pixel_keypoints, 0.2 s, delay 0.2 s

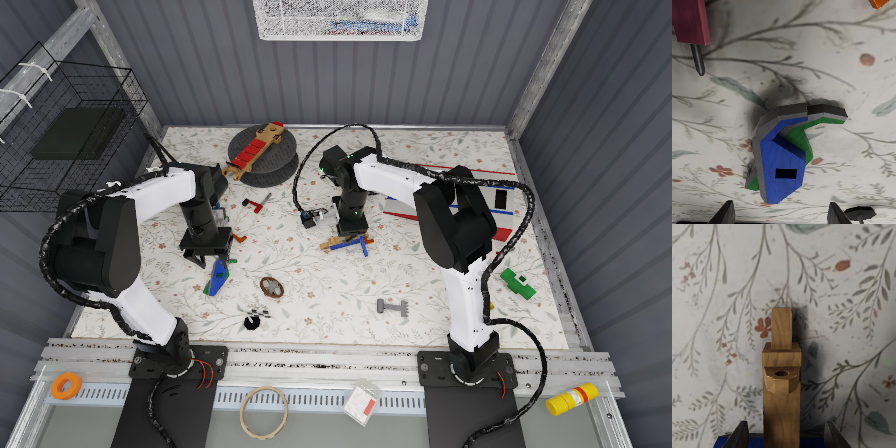R 21 23 915, -13 58 81, -23 -81 54, 43. L -286 94 866, 2 76 65, 100 -1 -1, 52. Camera 818, -1 -56 -83

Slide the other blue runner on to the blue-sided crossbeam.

R517470505512532500506499506 L367504502397560502364562502
